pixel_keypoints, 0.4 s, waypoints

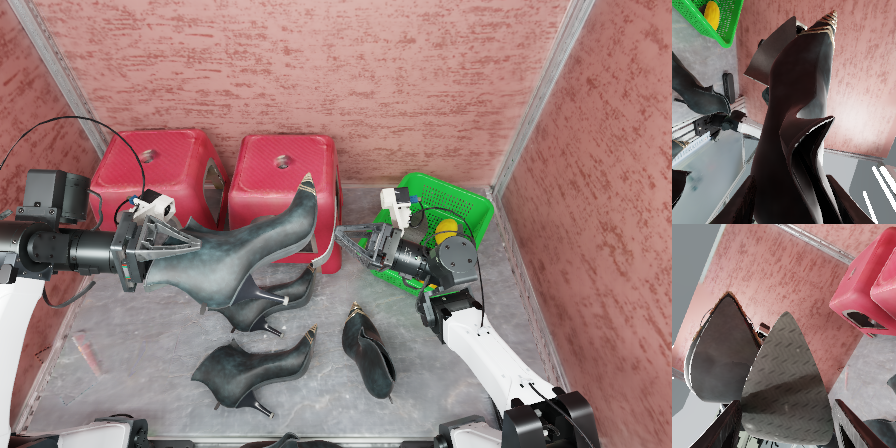R 11 19 667, -94 -33 3, -3 20 98, 63. L -202 46 551, 97 7 22, 21 -68 -71, 49. Camera 891, 1 -63 -78

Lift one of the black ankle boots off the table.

R577555452512518422501531419 L264542499357541525358557470
